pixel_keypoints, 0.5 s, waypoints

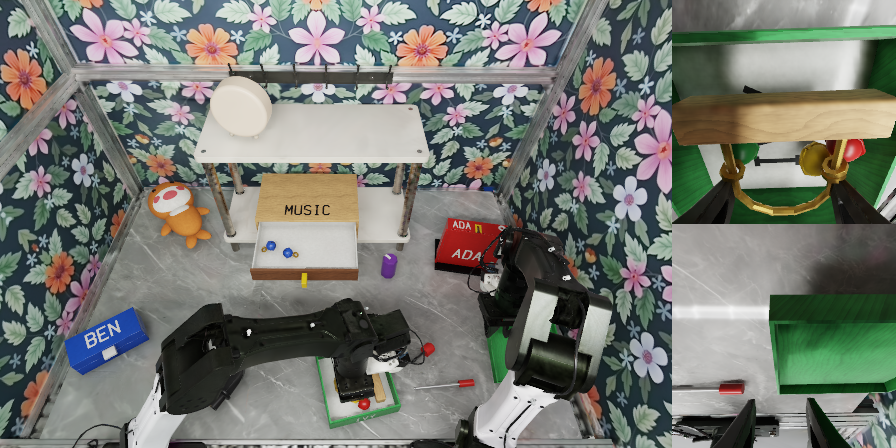R 355 237 853, 0 81 59, 100 -1 2, 37. L 31 329 811, 0 66 75, 19 73 -65, 68. Camera 883, 1 -64 -76

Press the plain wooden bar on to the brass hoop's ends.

R674603499646661500673660500 L514693528517755530510701520
